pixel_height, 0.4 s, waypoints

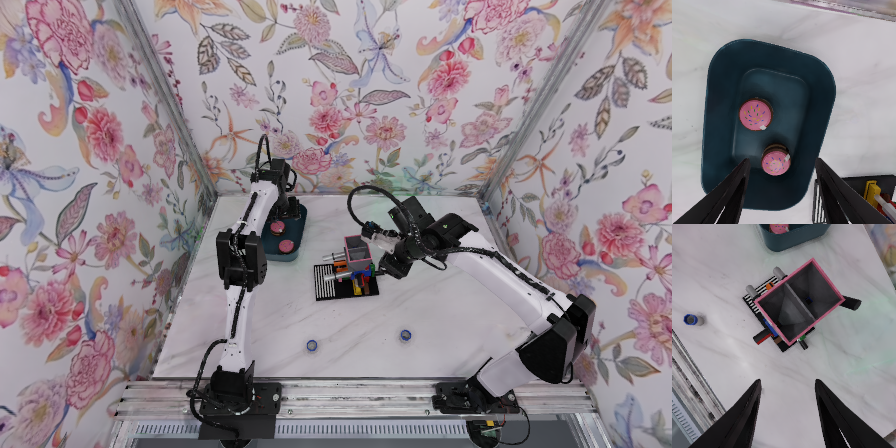R 142 658 410, -32 90 29, 51 -9 86, 55. L -167 763 648, 3 96 26, 99 -6 11, 69. Camera 882, 1 77 63, 100 -1 0

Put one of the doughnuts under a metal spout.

R387261222499500501501 L278220095500480504501
